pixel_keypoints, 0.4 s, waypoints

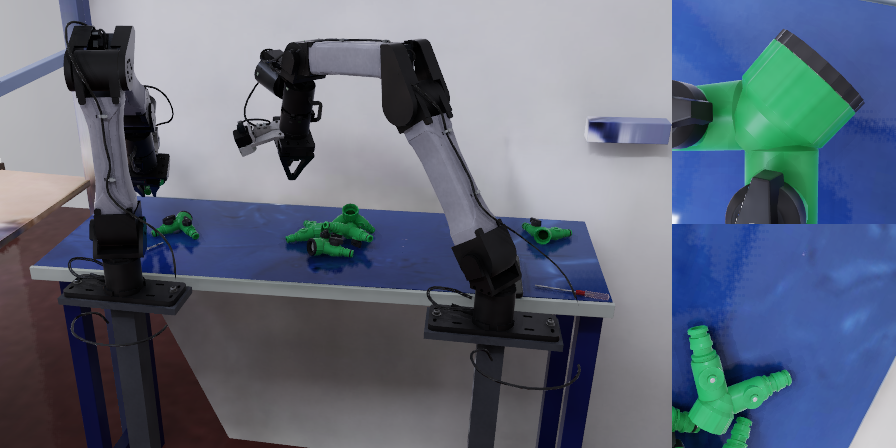R -93 -112 1422, -15 74 66, -23 -67 70, 42. L -406 -72 1552, -8 57 81, 100 3 9, 21. Camera 610, 0 -92 -39

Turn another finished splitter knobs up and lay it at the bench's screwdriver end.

R461356499470450490459425496 L306429518312479517303477517
